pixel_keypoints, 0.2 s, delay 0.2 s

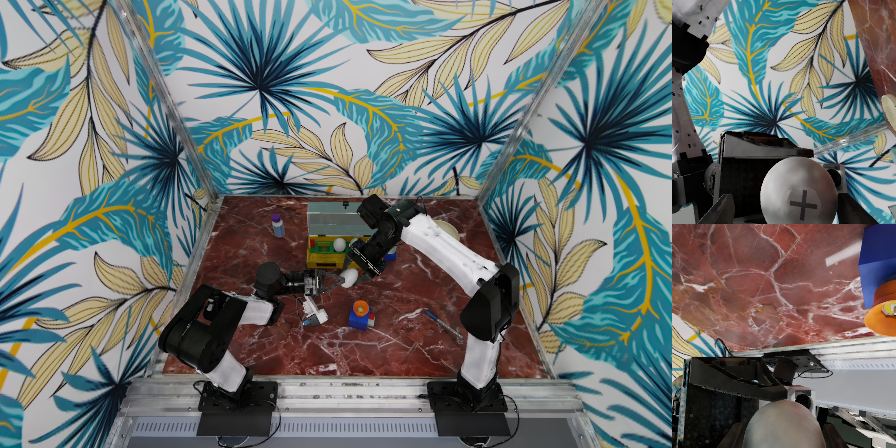R 37 141 755, -57 70 44, 71 68 -17, 44. L 12 151 747, 100 -7 -3, 5 17 98, 58. Camera 889, 1 -62 -78

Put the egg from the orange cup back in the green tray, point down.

R541534499506567498521589500 L465587505509581512509583502
